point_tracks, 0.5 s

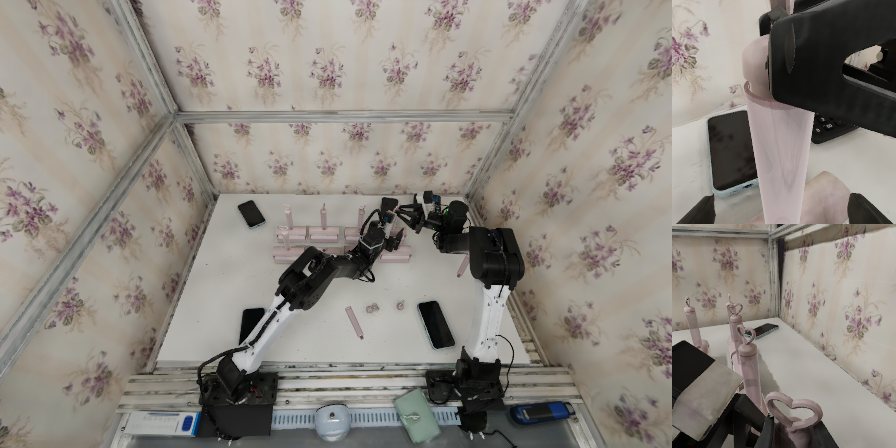R 218 -46 956, -92 -31 22, 38 -70 60, 21. L 205 7 1015, 55 -53 64, 83 45 -34, 76. Camera 875, 1 -63 -77
0: (433.5, 221.5, 0.930)
1: (397.4, 214.7, 0.944)
2: (400.3, 206.8, 0.968)
10: (376.6, 244.9, 0.938)
11: (403.5, 231.9, 0.999)
12: (380.0, 220.1, 1.032)

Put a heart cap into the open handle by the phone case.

0: (433.3, 222.2, 0.933)
1: (397.4, 215.3, 0.949)
2: (399.7, 208.7, 0.971)
10: (378.1, 238.9, 0.913)
11: (406.4, 223.9, 0.966)
12: (381.8, 212.3, 1.000)
